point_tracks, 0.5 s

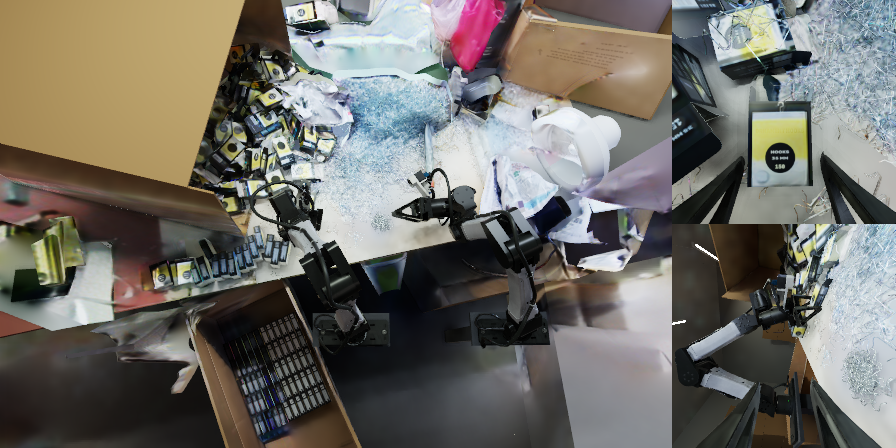R 179 -32 1389, -99 11 -2, -1 10 99, 48. L -98 -38 1481, 10 -25 96, 98 17 -6, 78. Camera 1437, 0 -26 -97
0: (439.0, 208.4, 1.391)
1: (399.6, 211.3, 1.355)
2: (396.3, 214.2, 1.422)
10: (297.4, 221.3, 1.365)
11: (319.9, 214.6, 1.478)
12: (289.0, 209.1, 1.484)

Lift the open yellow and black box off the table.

0: (439.0, 208.5, 1.391)
1: (399.7, 211.3, 1.355)
2: (396.3, 214.2, 1.423)
10: (297.6, 221.2, 1.364)
11: (315.8, 213.7, 1.478)
12: (292.5, 209.8, 1.481)
